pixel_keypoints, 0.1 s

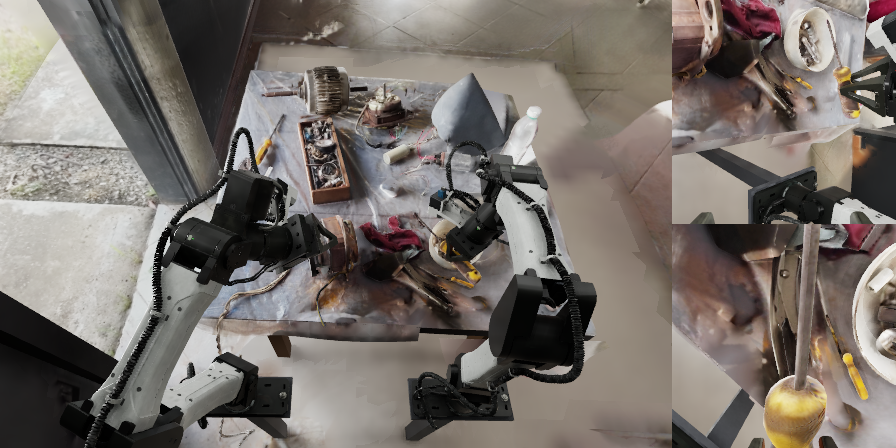R 254 63 843, -23 53 82, 76 -43 49, 25. L -31 40 695, 65 10 75, 72 -39 -58, 61. Camera 884, -1 -55 -83

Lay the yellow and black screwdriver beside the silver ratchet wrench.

R637492477597539480604535467 L429528500500520498466546502
